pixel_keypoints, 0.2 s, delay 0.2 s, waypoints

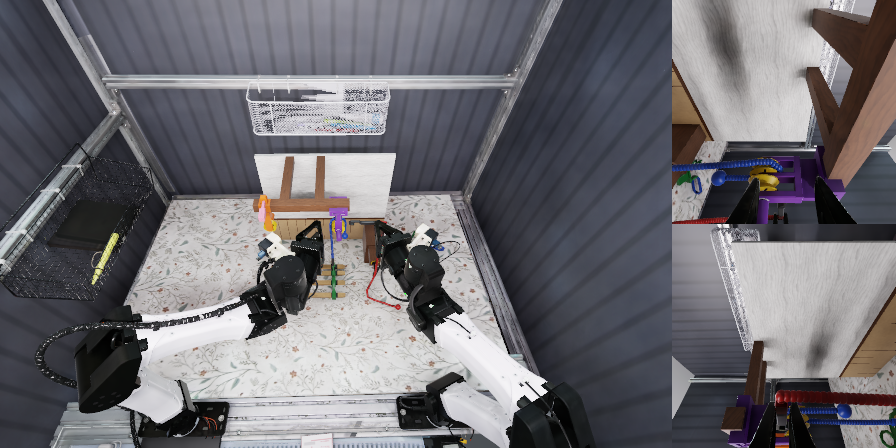R 104 5 761, -35 -71 61, 0 66 76, 8. L -44 16 745, 23 -75 62, 0 -64 -77, 35. Camera 891, 0 -64 -77

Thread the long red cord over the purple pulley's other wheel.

R566560496543498497542505490 L466574500481498496482522503
